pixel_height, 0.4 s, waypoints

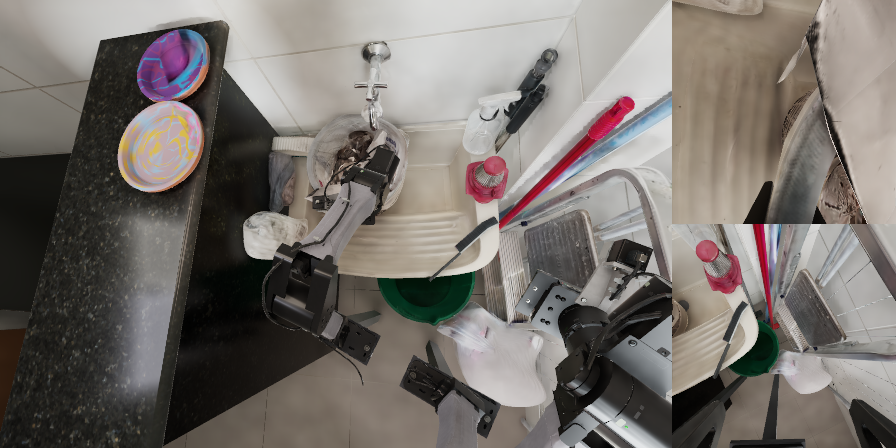R 225 568 9, 23 88 41, 89 -1 -46, 92. L -144 817 239, -37 92 14, 2 -14 99, 17. Camera 1080, -22 95 23, 97 23 0

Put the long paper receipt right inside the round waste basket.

R571296512 L351208314505512485529
